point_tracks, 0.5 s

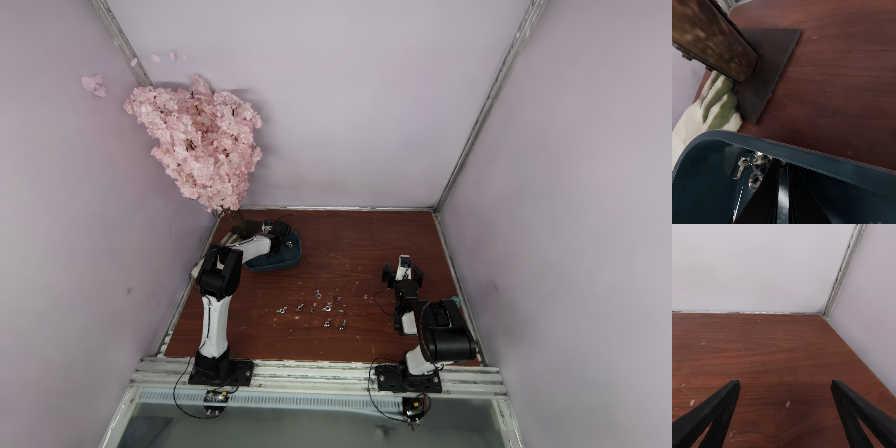R 255 164 921, 16 -60 78, 99 6 -16, 93. L -333 108 1089, -51 11 85, 86 0 51, 9. Camera 930, -1 -63 -77
0: (402.9, 291.1, 0.827)
1: (386.4, 264.6, 0.930)
2: (416.0, 267.1, 0.912)
10: (271.4, 246.6, 0.987)
11: (267.4, 247.2, 1.097)
12: (261.0, 247.5, 1.082)

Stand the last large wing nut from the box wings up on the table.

0: (402.8, 291.1, 0.827)
1: (386.4, 264.6, 0.930)
2: (416.0, 267.1, 0.912)
10: (268.4, 239.1, 0.937)
11: (263.7, 240.4, 1.045)
12: (259.1, 240.6, 1.035)
